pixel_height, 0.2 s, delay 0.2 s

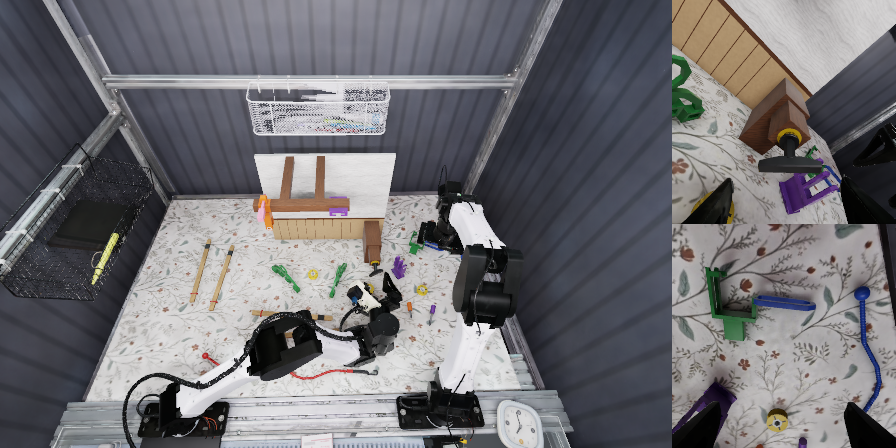R 308 784 559, 8 98 20, 94 -1 -33, 85. L 117 812 457, -1 1 100, 71 -71 1, 72. Camera 891, 0 77 64, 100 0 0

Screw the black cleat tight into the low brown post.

R437247107500500500499 L376281080501500499499
